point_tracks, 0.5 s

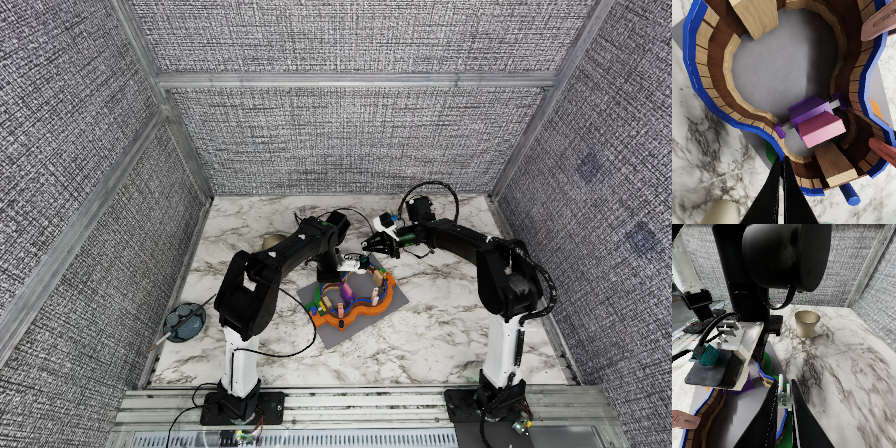R 90 65 889, -96 24 14, -11 -78 62, 11. L -7 166 908, 17 63 76, 3 77 -64, 3. Camera 880, 0 -64 -77
0: (406.8, 236.4, 0.872)
1: (367.5, 250.4, 0.879)
2: (365.7, 241.7, 0.899)
10: (325.8, 257.5, 0.817)
11: (333.7, 282.4, 0.901)
12: (333.6, 275.7, 0.915)

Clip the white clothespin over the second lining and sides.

0: (404.3, 238.4, 0.885)
1: (365.3, 250.8, 0.894)
2: (364.2, 245.4, 0.907)
10: (325.8, 257.5, 0.817)
11: (333.8, 282.0, 0.901)
12: (333.6, 276.1, 0.914)
